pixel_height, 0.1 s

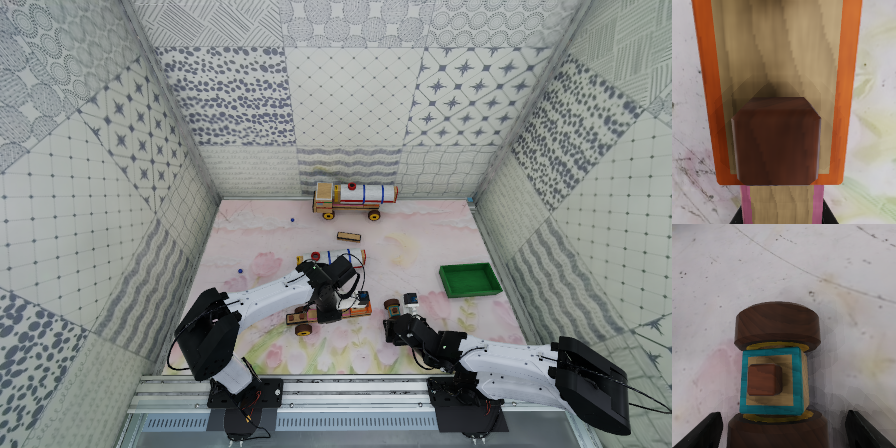R 199 868 301, -23 73 64, 97 20 12, 75. L -4 808 306, 19 98 3, 12 0 -99, 31. Camera 894, 0 78 63, 100 0 0

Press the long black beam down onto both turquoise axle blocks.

R397322027501500500501 L334313086500500500469
